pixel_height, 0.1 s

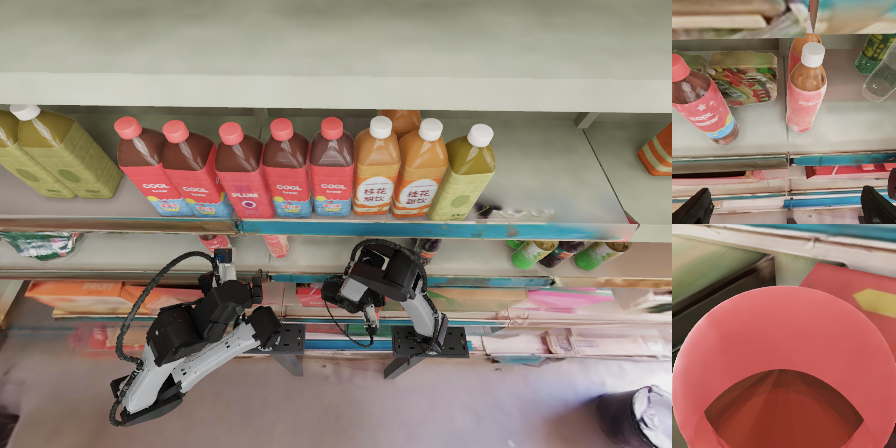R 127 1056 349, 43 81 41, -89 45 4, 63. L -233 737 295, 5 54 84, 100 -2 -4, 93. Camera 1297, 0 86 51, 100 0 0

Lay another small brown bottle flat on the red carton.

R379296239497498492460 L240273560
